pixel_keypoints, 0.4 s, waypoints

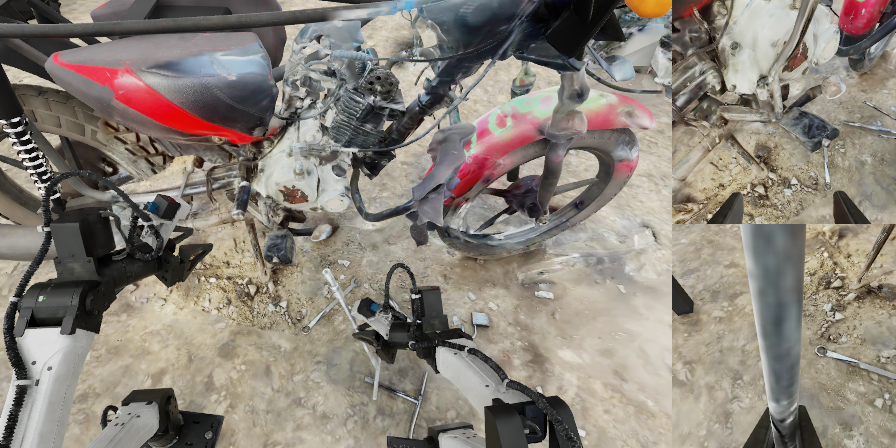R 52 247 799, -80 13 59, 35 -69 63, 11. L -257 30 650, 53 -28 80, 78 53 -34, 51. Camera 1040, 3 -65 -76

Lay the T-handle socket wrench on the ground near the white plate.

R594663498545670511548658503 L300543567364517587331501569
